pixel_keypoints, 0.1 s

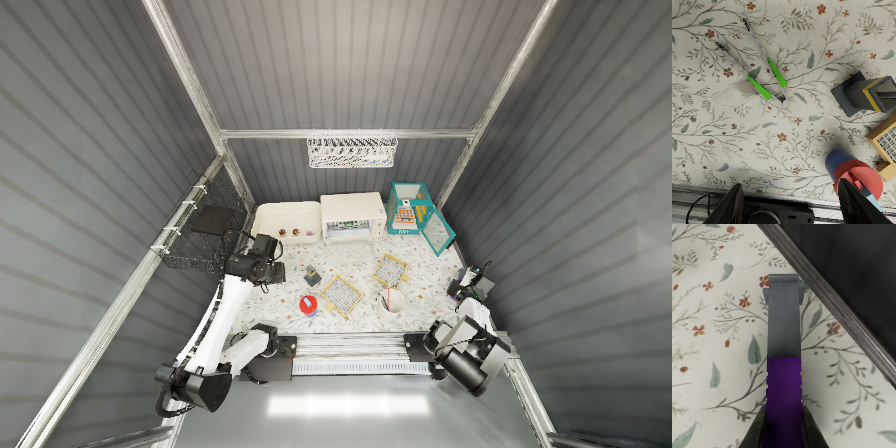R 528 274 839, 37 6 93, 83 42 -36, 22. L -231 191 720, -5 35 94, 99 -14 10, 61. Camera 882, -1 -63 -77

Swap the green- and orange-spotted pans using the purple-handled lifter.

R627609518618594511622598521 L428572500448575499429580501
